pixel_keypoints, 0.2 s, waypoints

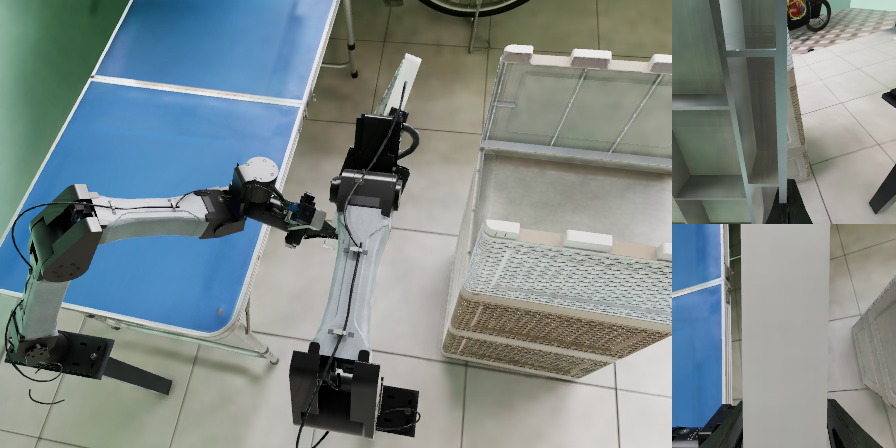R 61 -88 866, 4 -21 98, 94 35 4, 55. L 5 23 939, 93 36 5, -34 92 -18, 2. Camera 976, -9 -43 -90

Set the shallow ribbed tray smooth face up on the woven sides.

R535437501525418502542428500 L443485502502525503505513502
